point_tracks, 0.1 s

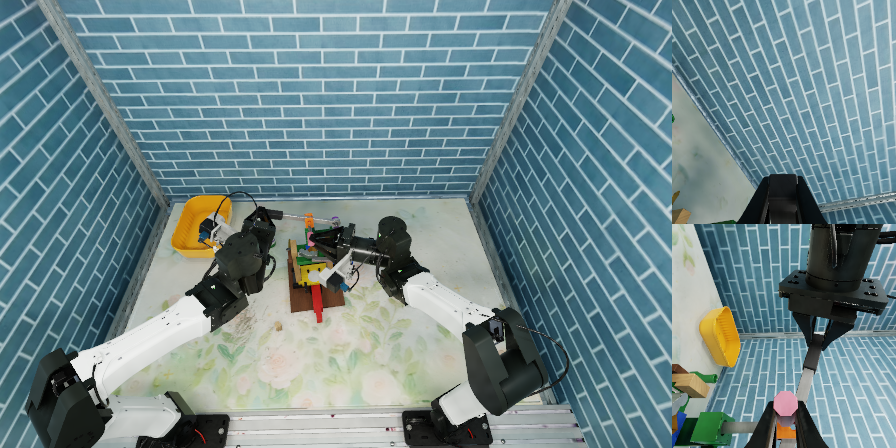R -49 38 767, -97 -19 18, -1 -65 -76, 14. L -172 -23 756, -3 -74 68, 35 -64 -68, 18. Camera 914, 0 -64 -77
0: (366.0, 250.9, 0.745)
1: (315.4, 244.8, 0.780)
2: (314.5, 235.8, 0.754)
10: (253.1, 256.1, 0.675)
11: (262.2, 208.3, 0.743)
12: (258.9, 219.3, 0.769)

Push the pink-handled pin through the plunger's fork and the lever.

0: (366.1, 250.1, 0.742)
1: (314.9, 241.7, 0.769)
2: (314.5, 236.5, 0.753)
10: (252.9, 256.1, 0.674)
11: (261.2, 211.0, 0.749)
12: (259.5, 216.9, 0.762)
